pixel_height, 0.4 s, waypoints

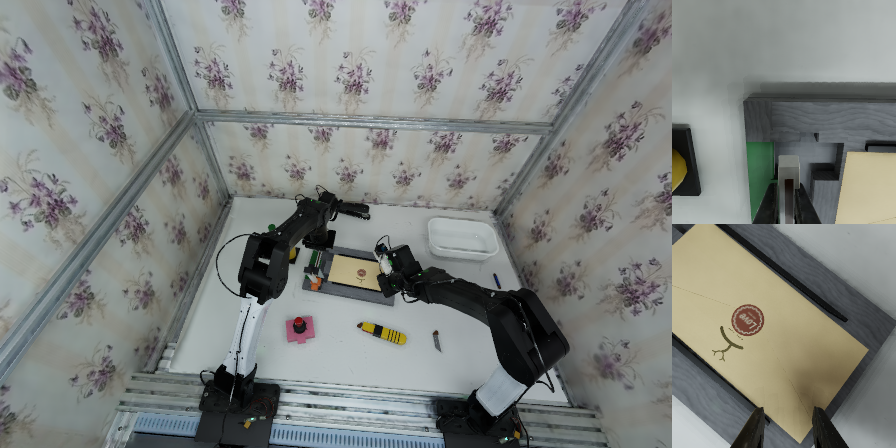R 169 821 469, -21 83 52, 89 -6 46, 30. L -43 832 595, 3 99 15, 99 0 -17, 12. Camera 889, 1 76 65, 100 -1 0

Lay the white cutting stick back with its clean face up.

R386279084521485481499 L310239102502503500496
